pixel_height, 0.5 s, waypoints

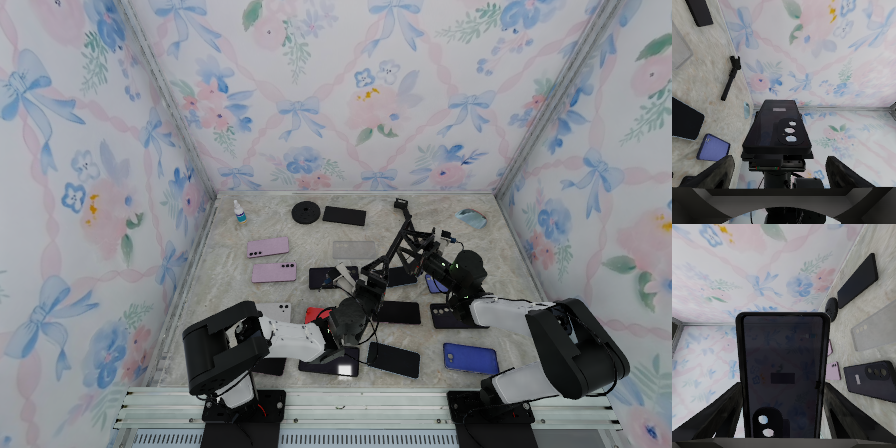R 180 671 478, -71 -1 71, -1 100 1, 76. L 116 666 387, 49 -1 87, -1 -100 0, 91. Camera 885, 0 78 63, 100 0 0

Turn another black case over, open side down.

R402242213500500500460 L382271211498501503501
